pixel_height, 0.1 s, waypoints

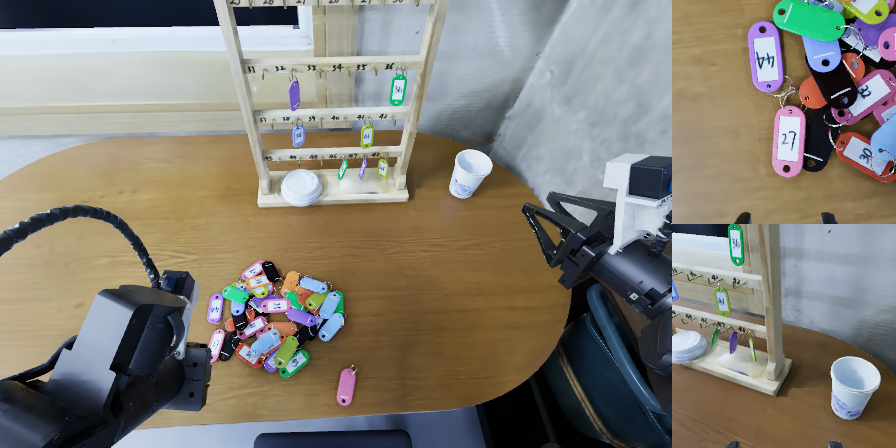R 261 329 252, -43 18 88, 90 1 44, 39. L -186 476 107, 2 90 44, 100 1 -6, 32. Camera 548, 1 83 56, 100 -1 0

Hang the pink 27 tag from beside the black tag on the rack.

R544207220500500500501 L193365069495504500500
